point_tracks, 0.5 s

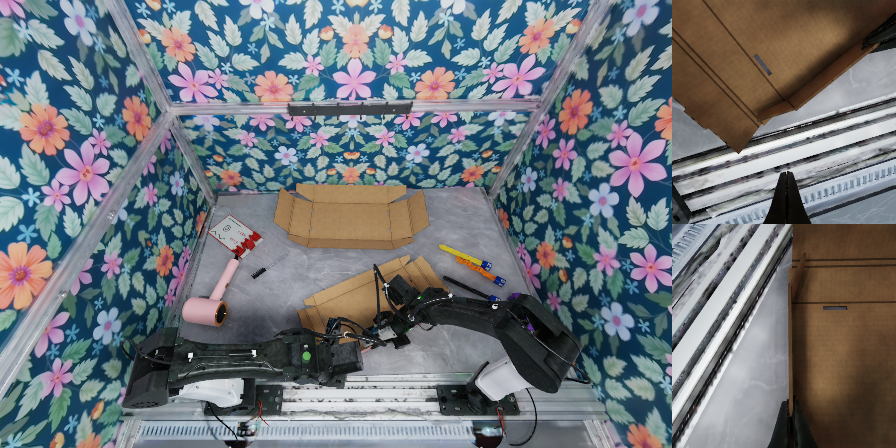R 109 343 838, -58 69 42, -44 -71 56, 3. L -9 374 748, 23 49 84, 96 6 -29, 0. Camera 910, -2 -61 -79
0: (403.1, 321.3, 0.787)
1: (376.6, 348.6, 0.832)
2: (372.4, 340.9, 0.845)
10: (319.4, 367.6, 0.647)
11: (336.1, 372.2, 0.745)
12: (328.6, 370.6, 0.751)

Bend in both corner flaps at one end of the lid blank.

0: (404.4, 323.5, 0.790)
1: (378.5, 350.2, 0.836)
2: (374.7, 343.7, 0.847)
10: (323.8, 364.2, 0.700)
11: (339.4, 370.3, 0.796)
12: (332.5, 368.3, 0.803)
